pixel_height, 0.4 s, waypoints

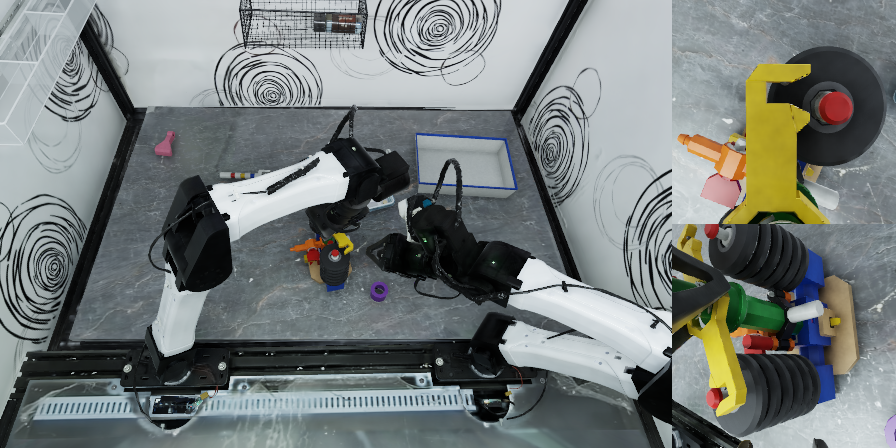R 96 691 372, -63 64 45, 74 66 10, 29. L 4 693 443, -20 93 30, 82 -1 58, 45. Camera 860, 2 85 53, 100 -3 0

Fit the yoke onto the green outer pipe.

R377253169500500500501 L329226152500500499488
